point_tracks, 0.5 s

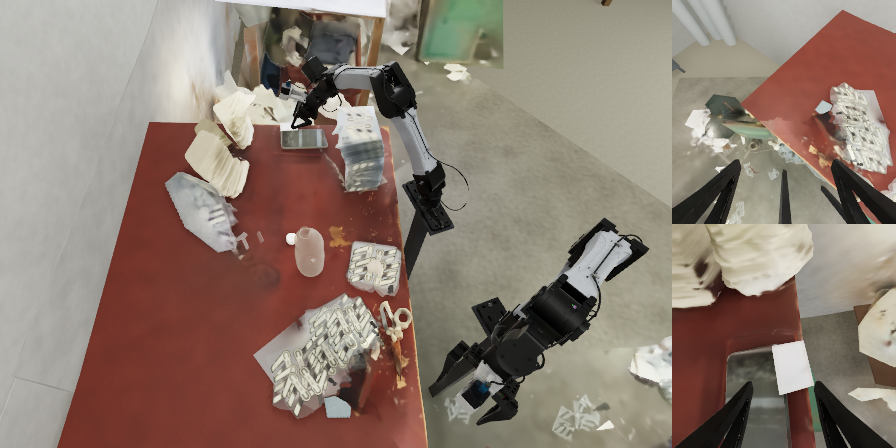R -145 -368 1401, -67 47 58, 4 -76 65, 66. L 236 326 740, -52 76 38, -65 -65 40, 94. Camera 1079, 0 -52 -85
0: (316.7, 98.2, 1.332)
1: (293.9, 127.6, 1.373)
2: (296.4, 113.4, 1.430)
10: (505.8, 357.2, 0.694)
11: (438.9, 373.4, 0.763)
12: (486.1, 423.6, 0.717)

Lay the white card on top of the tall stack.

0: (316.3, 98.6, 1.359)
1: (291.1, 125.4, 1.389)
2: (292.5, 111.6, 1.446)
10: (505.8, 357.2, 0.694)
11: (438.8, 373.3, 0.763)
12: (486.2, 423.7, 0.716)
